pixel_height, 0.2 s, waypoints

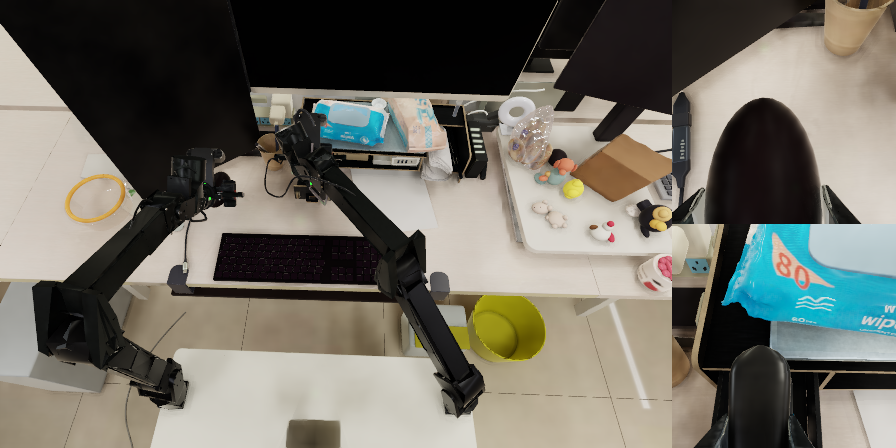R -55 739 644, 4 62 79, 100 -1 -4, 29. L -287 748 533, 2 71 70, 100 1 -4, 58. Camera 980, 0 86 50, 100 0 0

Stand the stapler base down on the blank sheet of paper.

R313153239499500499481 L216189232500500500478
